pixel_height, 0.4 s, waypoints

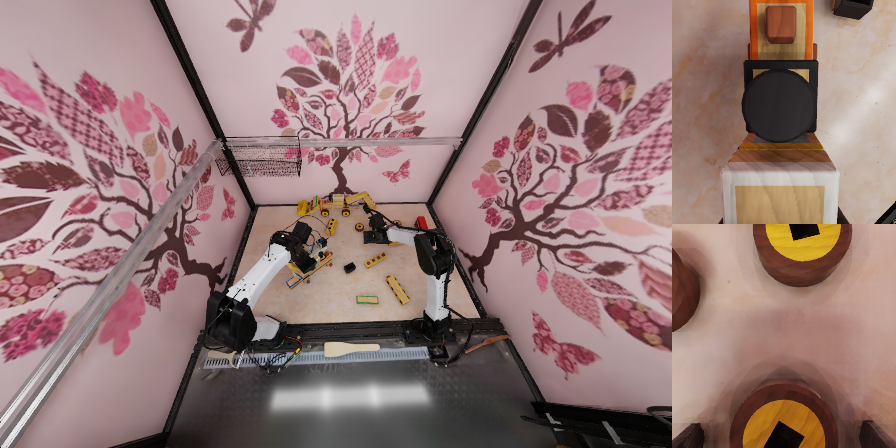R 216 856 610, 0 87 49, 100 0 1, 87. L -106 723 379, 23 96 18, 64 -1 -77, 31. Camera 871, 0 77 64, 100 0 0

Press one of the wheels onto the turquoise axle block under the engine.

R374238017501500500501 L310265147500500500469
